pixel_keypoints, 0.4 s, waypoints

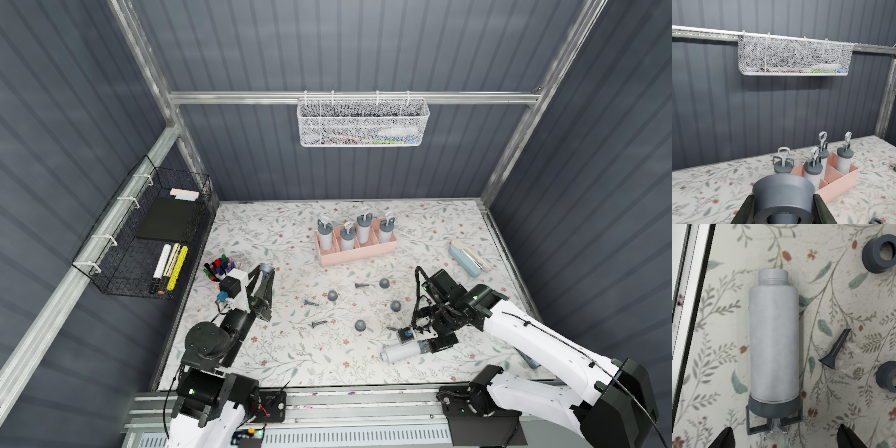R 229 303 784, -31 60 74, -31 -80 52, 60. L -161 111 650, 35 -79 50, 93 24 -26, 31. Camera 900, 0 -64 -77

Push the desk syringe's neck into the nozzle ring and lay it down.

R609644519591693510576646517 L400652504434579517418572508
